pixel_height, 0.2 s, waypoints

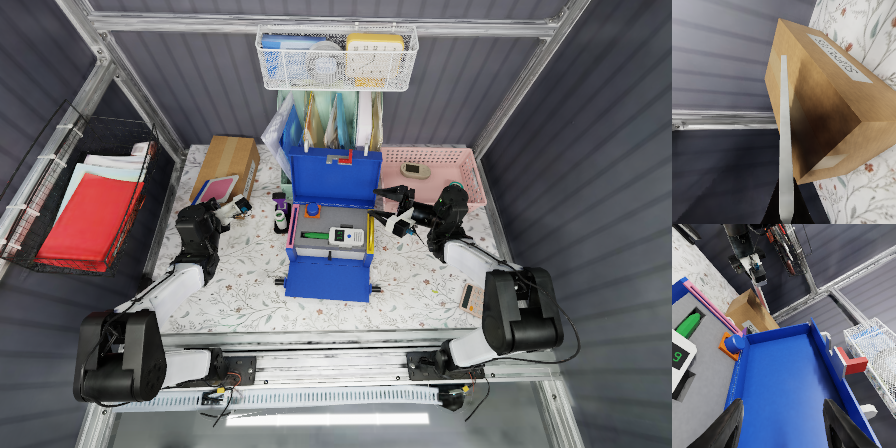R 112 622 385, -95 1 30, 14 -85 50, 57. L -345 688 426, -22 33 92, 28 92 -27, 5. Camera 850, 1 89 46, 100 -1 0

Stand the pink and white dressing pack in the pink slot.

R375203228500500500501 L210196185510498499495
